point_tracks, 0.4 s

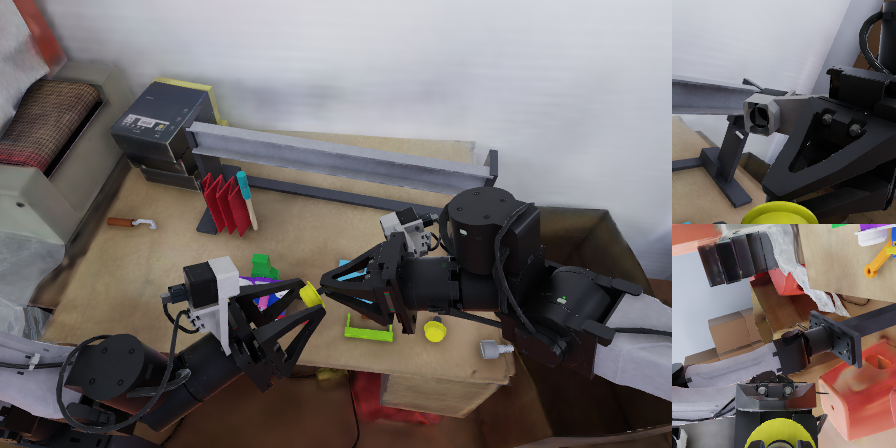R -2 71 481, -92 6 38, 30 73 61, 15. L -37 87 470, 82 -53 22, 49 44 -76, 49. Camera 673, 0 -58 -81
0: (439.6, 284.2, 0.436)
1: (329.8, 274.9, 0.470)
2: (338.9, 294.3, 0.492)
10: (209.6, 364.9, 0.443)
11: (317.0, 319.3, 0.443)
12: (290.8, 284.0, 0.496)

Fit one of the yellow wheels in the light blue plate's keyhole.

0: (439.6, 284.1, 0.436)
1: (331.8, 279.2, 0.475)
2: (337.0, 290.2, 0.487)
10: (211.2, 364.9, 0.446)
11: (318.3, 320.6, 0.448)
12: (292.9, 286.2, 0.499)
